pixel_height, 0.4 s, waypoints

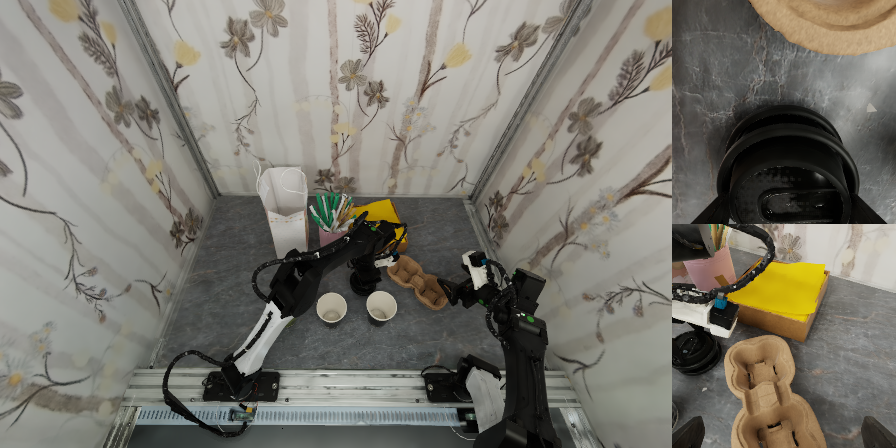R 342 693 380, -45 43 78, 87 1 49, 93. L 105 830 441, 5 100 -1, 34 -2 -94, 70. Camera 883, 1 78 63, 100 -1 0

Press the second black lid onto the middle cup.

R453275190500500500501 L337273172502500498497
